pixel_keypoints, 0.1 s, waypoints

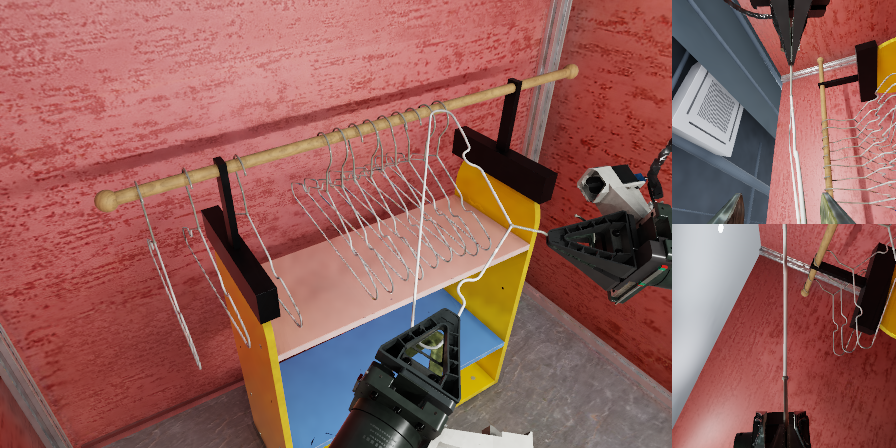R 229 16 510, -98 -19 3, -8 54 83, 2. L 90 95 433, 55 -68 49, -8 54 84, 44. Camera 952, -3 -82 -57

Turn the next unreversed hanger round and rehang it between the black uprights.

R866572504763535505754544501 L504892455571744489594695432
